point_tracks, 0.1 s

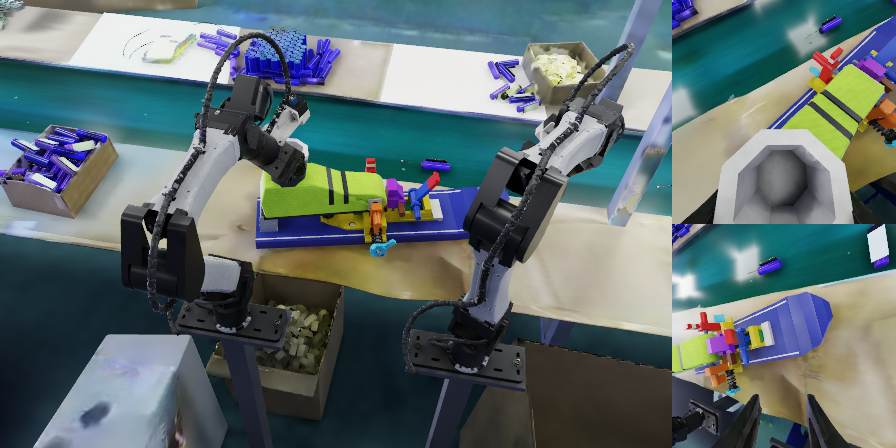R 336 -81 1123, -35 19 92, 86 45 23, 38. L -93 -121 1151, 38 13 92, 77 51 -39, 67. Camera 970, 0 -67 -74
0: (558.8, 163.2, 1.013)
1: (502.3, 173.7, 1.116)
2: (526.8, 188.3, 1.130)
10: (256.7, 146.2, 1.041)
11: (304.6, 172.2, 1.135)
12: (271.5, 151.0, 1.168)

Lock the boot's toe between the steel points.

10: (255.8, 146.3, 1.048)
11: (297.2, 166.2, 1.148)
12: (280.3, 154.5, 1.166)
